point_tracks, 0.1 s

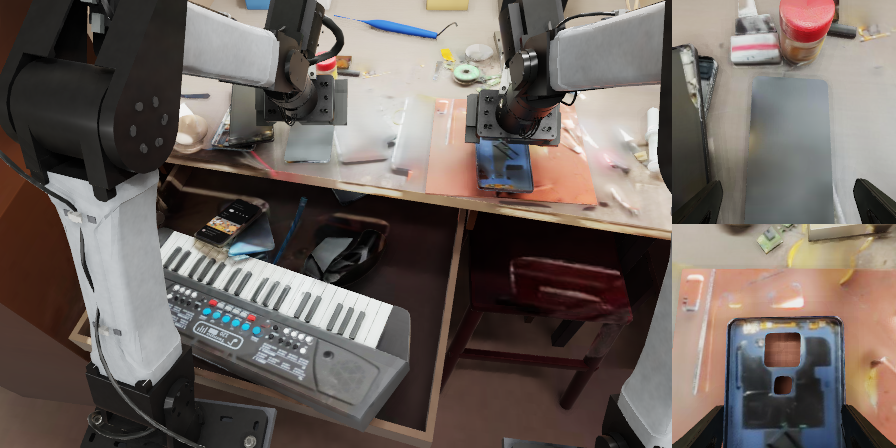R 251 -138 716, 12 10 99, 99 7 -12, 78. L -45 -182 766, 11 -2 99, 99 2 -10, 91. Camera 560, -8 -58 -81
0: (524.1, 105.7, 0.597)
1: (468.8, 131.6, 0.722)
2: (535.9, 134.4, 0.710)
10: (293.8, 92.3, 0.647)
11: (342.4, 111.3, 0.760)
12: (274.5, 111.9, 0.772)

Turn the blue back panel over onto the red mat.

0: (526.0, 104.7, 0.597)
1: (475.3, 131.0, 0.722)
2: (535.7, 132.8, 0.709)
10: (293.8, 92.3, 0.647)
11: (342.6, 111.2, 0.760)
12: (274.4, 112.0, 0.772)
